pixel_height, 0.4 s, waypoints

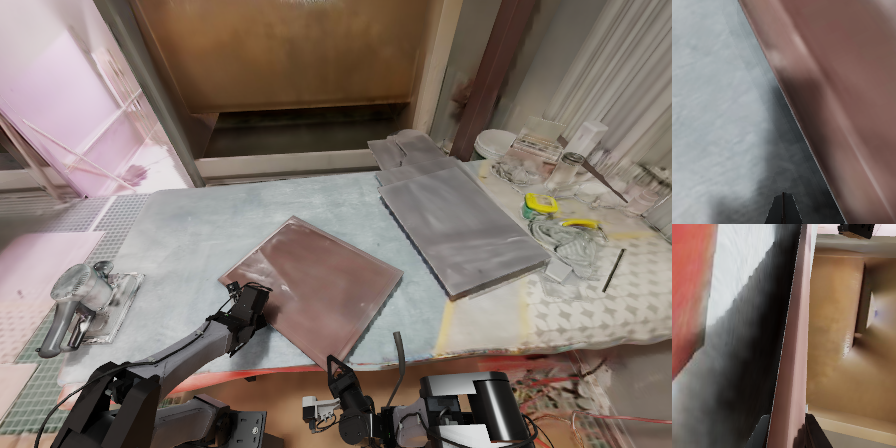R -28 766 193, -48 21 85, -15 -98 15, 19. L -286 797 324, -28 84 47, 89 4 46, 0. Camera 825, -2 75 66, 100 2 0

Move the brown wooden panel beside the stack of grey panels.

R329361089501498509495 L256307032503499500500
